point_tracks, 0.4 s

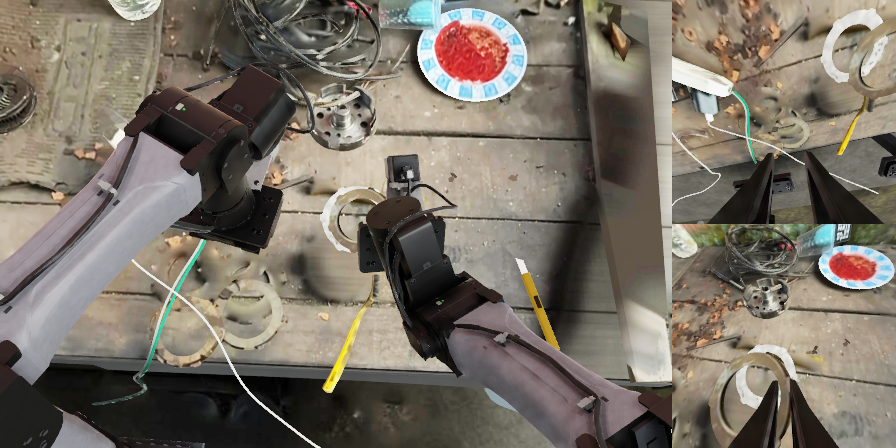R 70 -14 792, -11 -48 87, 99 -7 9, 13. L -110 11 716, 2 34 94, 96 26 -12, 34. Camera 811, 0 -35 -94
0: (408.7, 262.2, 0.687)
1: (376.3, 214.1, 0.790)
2: (401.4, 212.2, 0.793)
10: (223.0, 194.4, 0.603)
11: (264.6, 239.4, 0.712)
12: (221.8, 227.7, 0.719)

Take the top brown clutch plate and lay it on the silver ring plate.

0: (408.1, 261.5, 0.738)
1: (378.6, 212.0, 0.837)
2: (392.6, 211.0, 0.840)
10: (216.3, 246.5, 0.599)
11: (267.9, 271.5, 0.711)
12: (228.1, 253.0, 0.721)
